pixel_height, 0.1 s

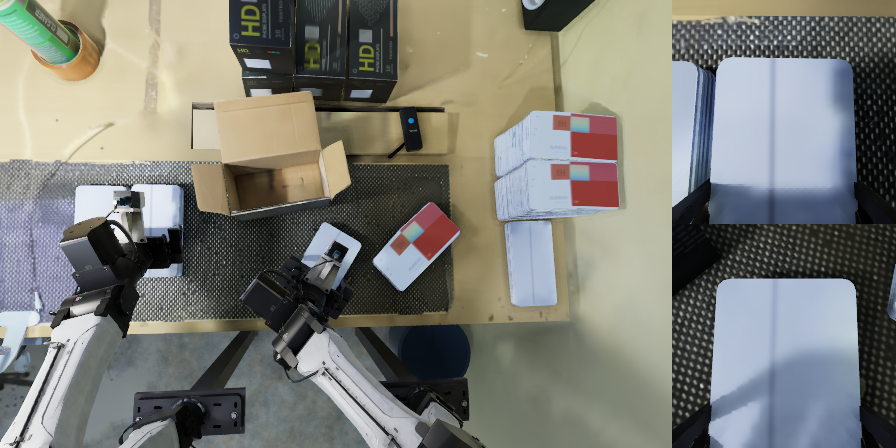R 37 743 -29, 25 86 45, 86 2 -50, 92. L -291 742 52, -1 85 52, 100 0 2, 90. Camera 769, 9 99 9, 100 -9 0

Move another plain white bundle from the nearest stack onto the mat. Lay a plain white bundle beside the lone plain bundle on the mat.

R322272024499500498503 L156233024498500500504
